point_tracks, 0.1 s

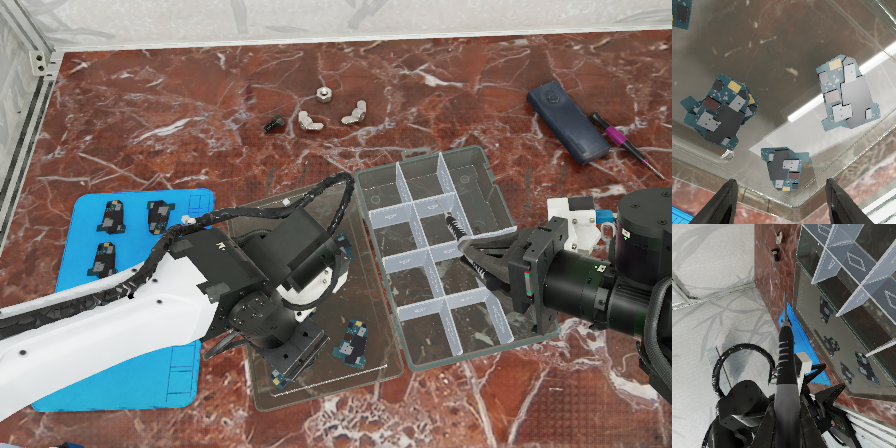R 140 31 569, -72 -22 65, 28 78 57, 13. L -54 147 682, 20 42 89, 73 54 -42, 60. Camera 726, -6 -46 -89
0: (590.1, 288.7, 0.491)
1: (469.2, 242.2, 0.560)
2: (473.5, 266.0, 0.579)
10: (261.5, 315.5, 0.576)
11: (315.0, 362.6, 0.665)
12: (270.4, 322.3, 0.698)

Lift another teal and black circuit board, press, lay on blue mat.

0: (590.1, 288.6, 0.491)
1: (470.1, 246.9, 0.564)
2: (472.7, 261.3, 0.575)
10: (272.1, 322.9, 0.596)
11: (324.0, 366.8, 0.685)
12: (280.5, 326.2, 0.719)
